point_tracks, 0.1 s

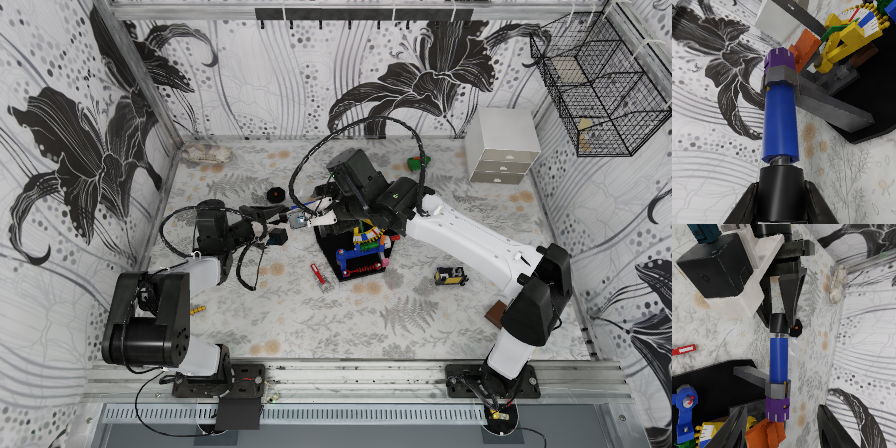R -35 -36 784, -57 0 82, -22 -96 -15, 50. L -135 -24 897, 73 -39 57, 15 89 43, 28. Camera 903, -1 -52 -86
0: (353.7, 204.8, 0.686)
1: (323.2, 223.0, 0.790)
2: (315.7, 191.6, 0.779)
10: (238.1, 234.3, 0.829)
11: (283.0, 223.2, 0.908)
12: (278.8, 205.4, 0.887)

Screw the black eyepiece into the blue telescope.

0: (353.8, 204.8, 0.686)
1: (323.2, 223.1, 0.790)
2: (315.7, 191.3, 0.779)
10: (241.9, 239.0, 0.841)
11: (283.0, 215.6, 0.905)
12: (281.6, 209.5, 0.891)
